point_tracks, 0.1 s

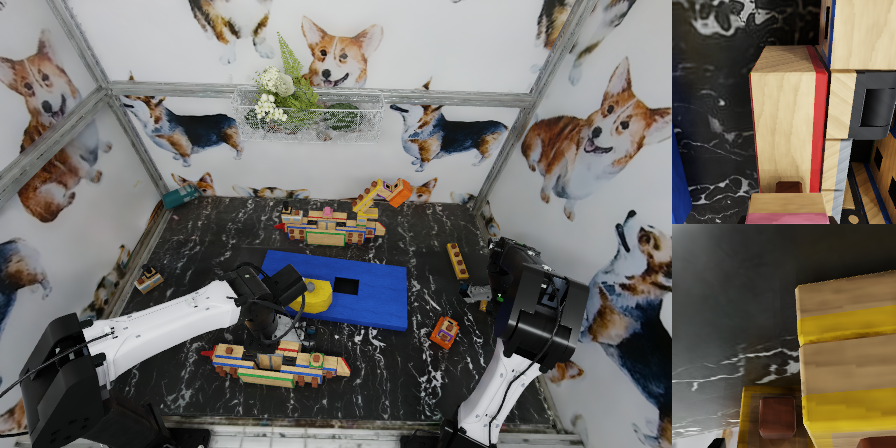R 466 257 808, 38 80 47, 60 -60 53, 53. L -151 265 698, -2 61 80, -11 79 -60, 31. Camera 803, 2 -65 -76
0: (503.8, 288.1, 0.751)
1: (504.8, 329.7, 0.788)
2: (512.6, 309.1, 0.827)
10: (262.1, 319.7, 0.602)
11: (268.7, 349.1, 0.683)
12: (273.9, 326.9, 0.713)

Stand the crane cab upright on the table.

0: (502.6, 290.0, 0.754)
1: (503.7, 331.6, 0.790)
2: (511.4, 310.7, 0.830)
10: (262.2, 320.2, 0.604)
11: (270.2, 342.9, 0.693)
12: (272.2, 334.2, 0.705)
